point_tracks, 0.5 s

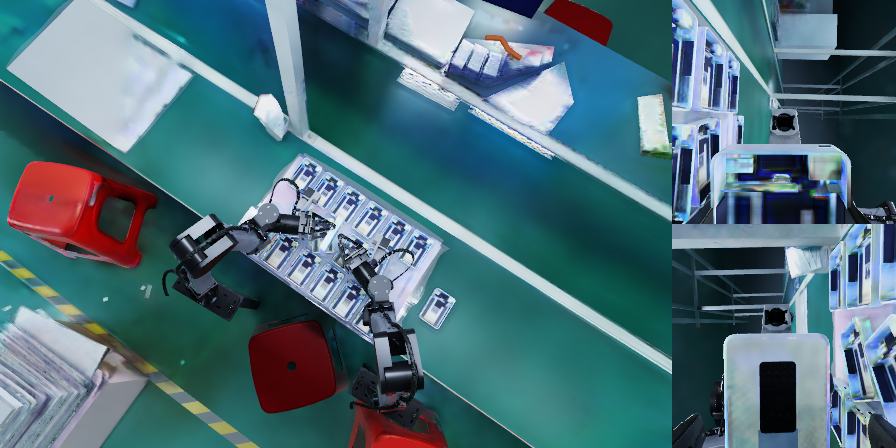R 16 51 1216, -57 -79 23, 1 27 96, 92. L -14 15 1220, 99 12 1, 4 -24 -97, 67. Camera 1317, 0 -22 -97
0: (366.5, 276.4, 1.188)
1: (341.7, 237.1, 1.162)
2: (341.6, 246.2, 1.270)
10: (289.1, 224.5, 1.219)
11: (331.4, 225.8, 1.178)
12: (330.6, 232.7, 1.262)

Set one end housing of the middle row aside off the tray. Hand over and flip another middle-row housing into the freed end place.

0: (366.5, 278.1, 1.187)
1: (341.6, 239.1, 1.157)
2: (341.2, 247.4, 1.266)
10: (289.7, 224.2, 1.218)
11: (331.9, 224.4, 1.179)
12: (331.6, 230.9, 1.257)
